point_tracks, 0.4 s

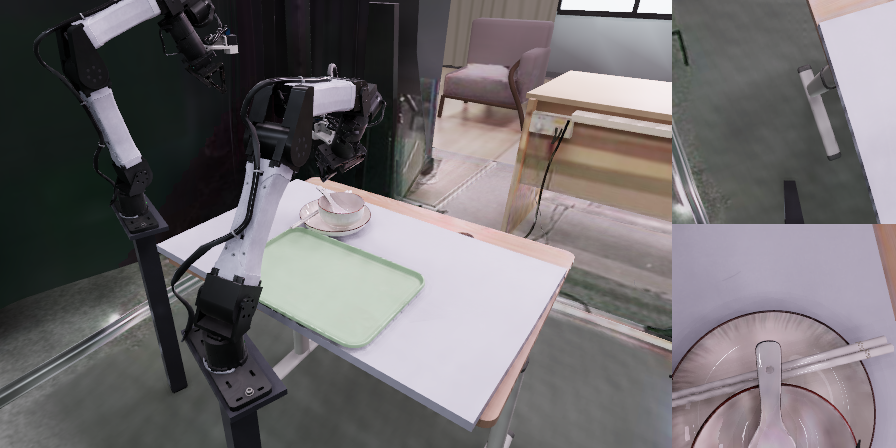R -7 -125 1113, -25 51 82, 76 -43 49, 57. L -325 -373 1231, 37 67 65, 57 39 -73, 92. Camera 578, 0 -87 -49
0: (346.4, 140.1, 1.014)
1: (321.0, 178.7, 1.094)
2: (345.1, 166.9, 1.132)
10: (189.3, 44.1, 1.154)
11: (223.1, 88.9, 1.191)
12: (207.4, 81.8, 1.272)

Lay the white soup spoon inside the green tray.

0: (332.5, 160.4, 1.076)
1: (309.6, 196.7, 1.154)
2: (332.3, 185.1, 1.193)
